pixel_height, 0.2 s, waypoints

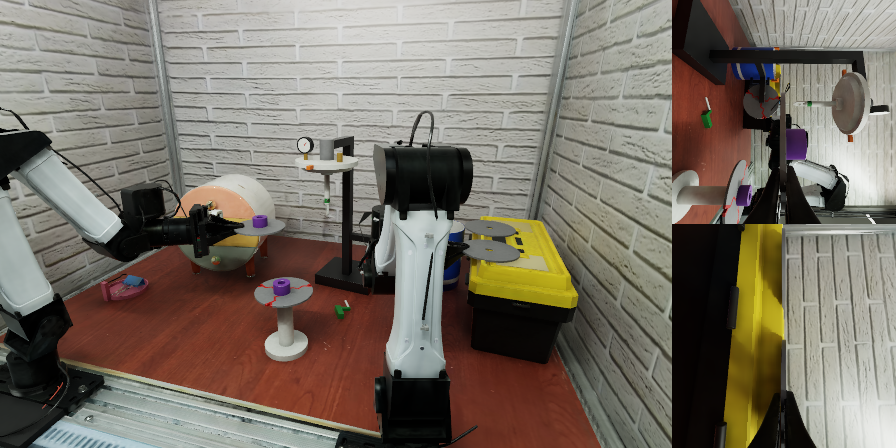R 252 282 672, 95 0 30, 0 -100 0, 3. L -212 260 735, 98 1 20, 0 -100 1, 4. Camera 462, 0 32 95, 100 0 0

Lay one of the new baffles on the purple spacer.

R462249180500499500497 L237228203500501500496
